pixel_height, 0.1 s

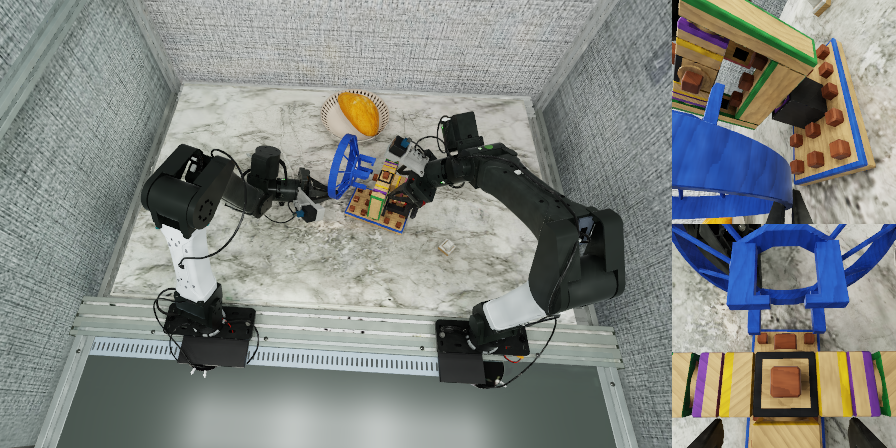R 146 714 476, -64 72 26, 38 0 93, 70. L -7 787 494, 96 26 8, -19 86 -47, 4. Camera 865, 0 89 46, 100 0 0

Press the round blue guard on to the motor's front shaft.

R398183152500500500501 L335194078502502503496
